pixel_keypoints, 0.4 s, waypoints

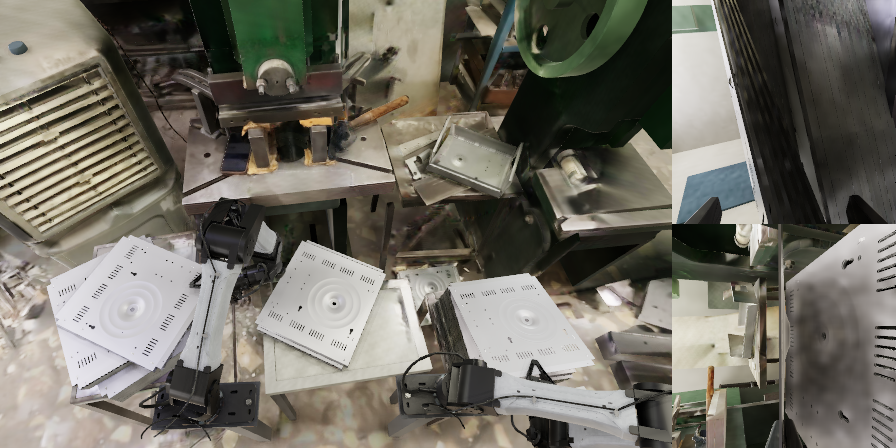R 502 355 959, 25 -64 73, 3 76 65, 2. L -352 174 1004, -95 28 17, 30 53 79, 72. Camera 880, 1 -54 -84

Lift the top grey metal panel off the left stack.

R696780510693706506688716514 L405579511373601508358588526
